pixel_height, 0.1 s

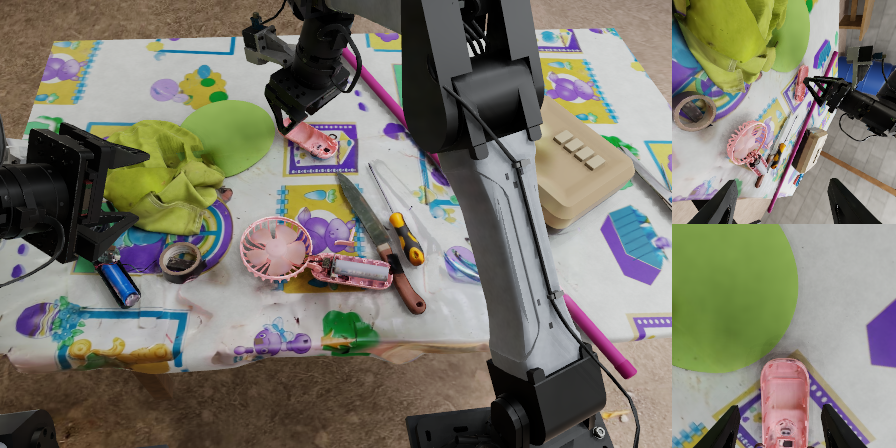R -28 526 564, -22 97 9, 62 7 78, 60. L -184 403 321, 47 61 64, 25 -78 57, 65. Camera 570, 5 82 58, 100 -6 0

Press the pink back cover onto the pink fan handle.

R298121035500500501501 L130187167500500500501
